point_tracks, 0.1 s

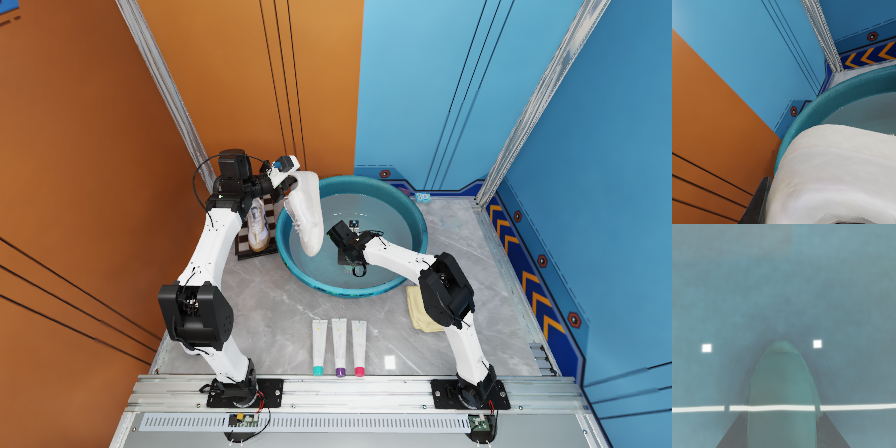R 56 115 978, 2 16 99, 100 3 -2, 44. L -107 -139 775, 78 -33 53, 43 90 -7, 16. Camera 882, 0 -64 -77
0: (353.3, 254.7, 0.859)
1: (342.7, 256.1, 0.979)
2: (360.9, 256.8, 0.977)
10: (258.2, 185.7, 0.711)
11: (300.6, 180.4, 0.773)
12: (295.2, 169.0, 0.776)

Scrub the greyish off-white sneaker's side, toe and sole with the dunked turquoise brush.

0: (353.6, 254.0, 0.856)
1: (344.4, 255.9, 0.975)
2: (359.7, 256.3, 0.974)
10: (258.1, 185.7, 0.711)
11: (299.3, 177.8, 0.774)
12: (296.4, 171.5, 0.775)
